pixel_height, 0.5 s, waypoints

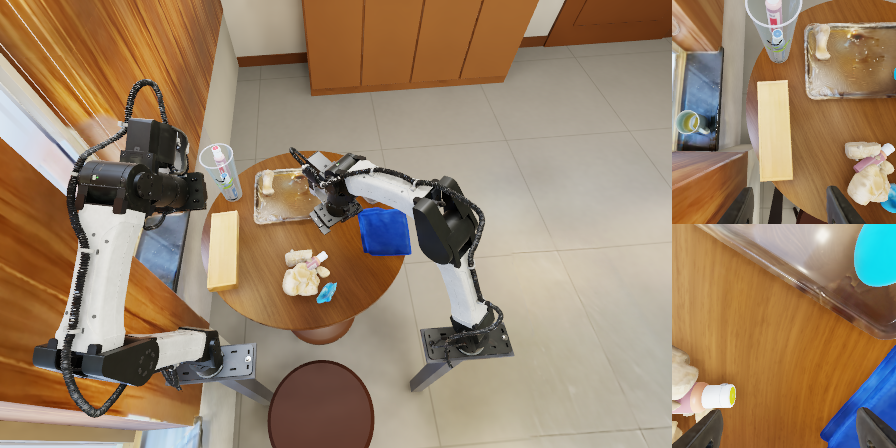R -25 816 517, -12 99 11, 80 3 60, 79. L -306 570 431, -5 84 54, 100 0 9, 43. Camera 900, -2 85 53, 100 3 0

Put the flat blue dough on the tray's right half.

R328287077504454499501 L193196331500500500501
